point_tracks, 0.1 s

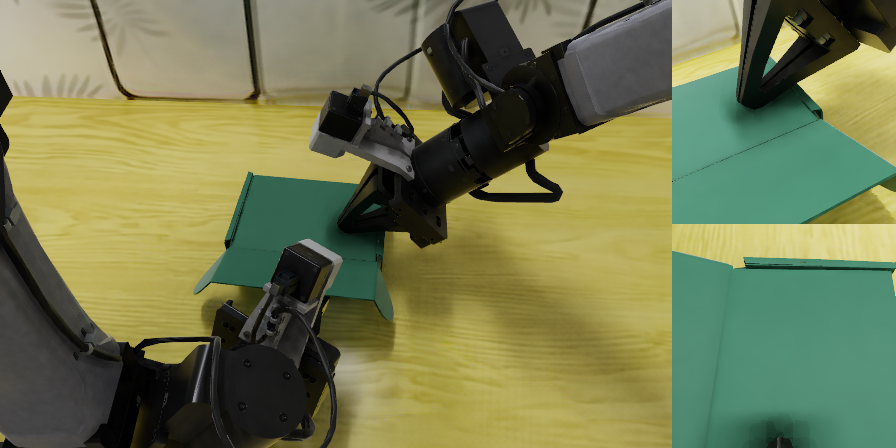R 14 -3 591, -73 42 53, 9 -72 69, 0. L -16 74 547, 46 -45 77, 85 47 -23, 0. Camera 514, 0 -67 -75
0: (455.0, 162.1, 0.527)
1: (350.3, 228.4, 0.584)
2: (351.7, 213.6, 0.598)
10: (240.4, 394.8, 0.455)
11: (327.6, 311.8, 0.545)
12: (308.8, 300.5, 0.549)

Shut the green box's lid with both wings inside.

0: (452.9, 165.0, 0.532)
1: (350.9, 230.2, 0.592)
2: (352.6, 215.4, 0.605)
10: (236.1, 396.8, 0.459)
11: (318.4, 311.7, 0.551)
12: (299.6, 300.6, 0.554)
